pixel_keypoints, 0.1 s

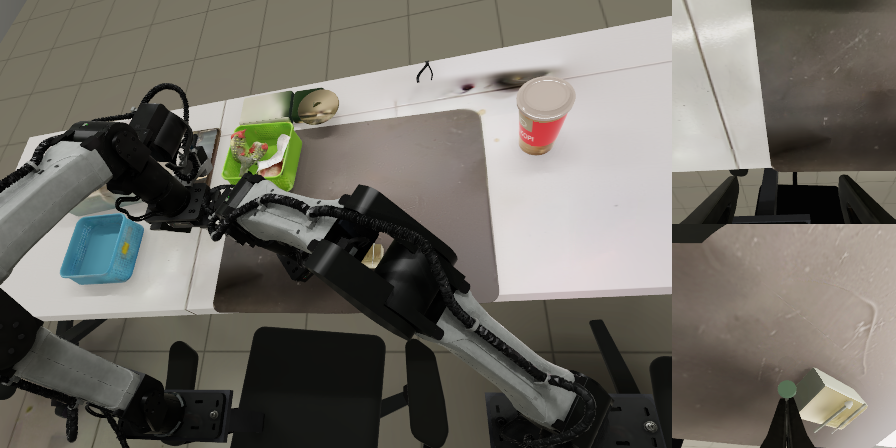R -6 61 770, 49 29 82, 71 -68 -17, 1. L -233 4 771, 28 44 85, 96 -4 -29, 69. Camera 717, -28 -43 -86

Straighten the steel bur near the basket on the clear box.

R457525491492555493498546494 L328452500392502499347504501
